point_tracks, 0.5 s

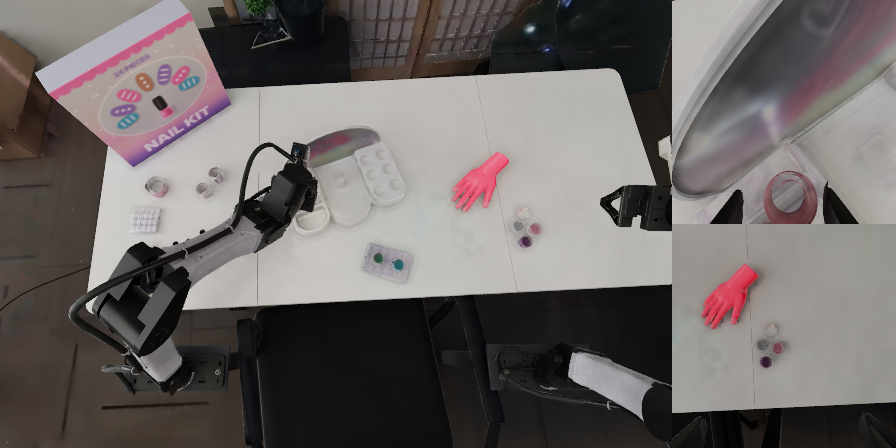R 495 -36 632, -1 -18 98, 100 1 1, 92. L -79 -106 906, 19 -49 85, 97 24 -8, 45. Camera 898, -1 -31 -95
0: (705.2, 213.8, 0.514)
1: (602.1, 201.9, 0.632)
2: (669.3, 202.8, 0.633)
10: (287.4, 201.4, 0.804)
11: (315.9, 182.2, 0.904)
12: (289.4, 175.8, 0.909)

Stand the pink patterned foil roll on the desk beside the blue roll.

0: (705.3, 213.8, 0.514)
1: (602.2, 201.9, 0.631)
2: (669.4, 202.7, 0.633)
10: (287.8, 200.6, 0.804)
11: (317.6, 181.6, 0.902)
12: (291.0, 174.6, 0.908)
